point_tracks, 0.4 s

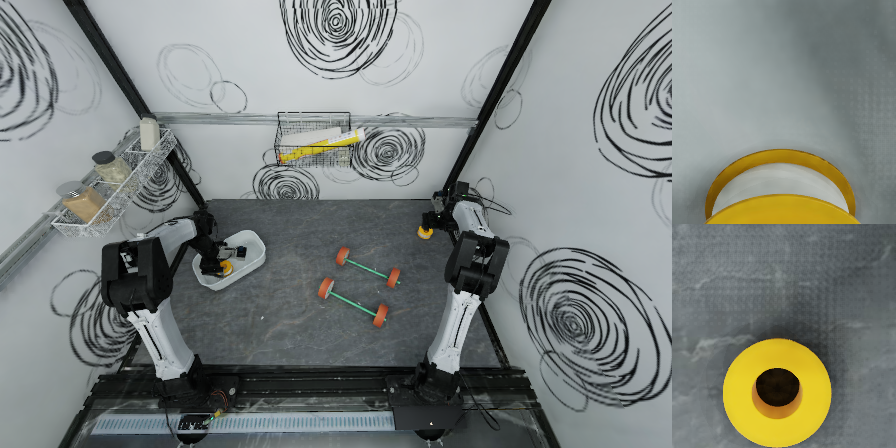R 390 6 931, -1 26 97, 100 1 1, 82. L -422 159 865, 3 64 76, 16 75 -64, 72. Camera 802, 1 -64 -77
0: (448.0, 216.9, 0.815)
1: (421.0, 225.5, 0.930)
2: (446.2, 225.6, 0.931)
10: (207.7, 248.6, 0.773)
11: (220.4, 277.9, 0.836)
12: (224.3, 256.3, 0.895)

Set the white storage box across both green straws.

0: (448.0, 217.0, 0.815)
1: (421.0, 225.5, 0.930)
2: (446.4, 225.6, 0.931)
10: (201.7, 244.1, 0.742)
11: (215.6, 275.2, 0.803)
12: (220.2, 252.6, 0.864)
